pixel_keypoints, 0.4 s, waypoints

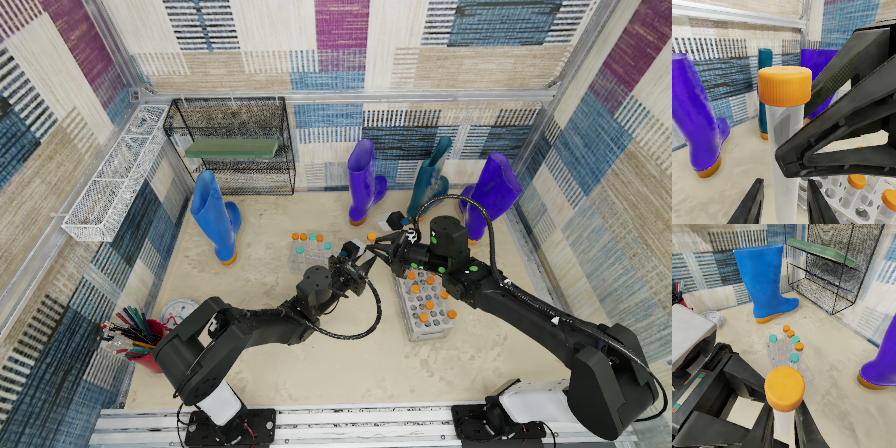R 89 51 782, -83 -17 53, 49 -68 54, 14. L 79 77 816, 69 -55 46, 72 54 -43, 29. Camera 889, -1 -62 -78

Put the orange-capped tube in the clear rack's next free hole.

R586549500535538503539526498 L485597437529569465511549470
